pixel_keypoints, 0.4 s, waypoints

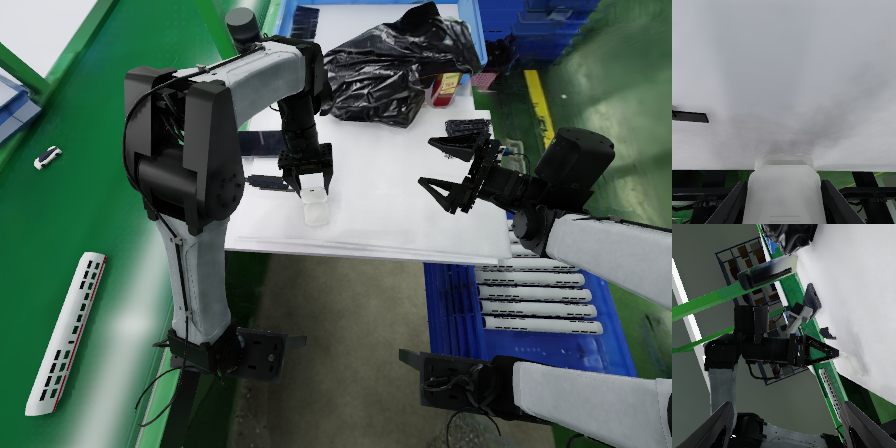R 163 -105 469, -83 -40 39, 1 68 73, 78. L -48 -70 575, 11 73 67, 99 -11 -5, 53. Camera 549, -6 -37 -93

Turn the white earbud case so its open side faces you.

R667446500601369496587445504 L466378517491457504460461499
